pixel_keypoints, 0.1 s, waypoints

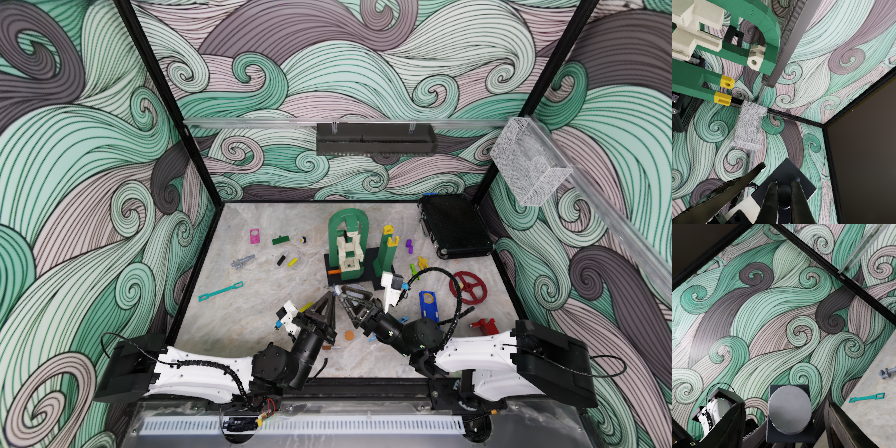R 21 163 640, -79 -61 4, 7 -2 100, 55. L -15 174 645, 42 -80 44, -41 -59 -69, 10. Camera 887, 0 -64 -76

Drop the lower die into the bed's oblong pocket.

R550650508508609514510598502 L470686500492607505495613495
